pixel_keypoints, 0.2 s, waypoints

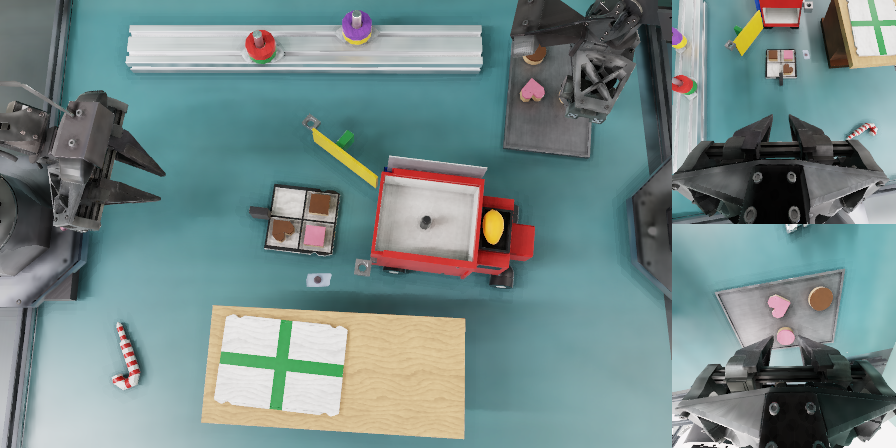R 326 -182 824, 4 22 97, 26 -94 21, 41. L -221 -48 735, 69 25 68, -13 97 -22, 26. Camera 796, -4 -23 -97

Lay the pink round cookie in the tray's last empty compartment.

R772234500735319503739284497 L222392500316471499323412501
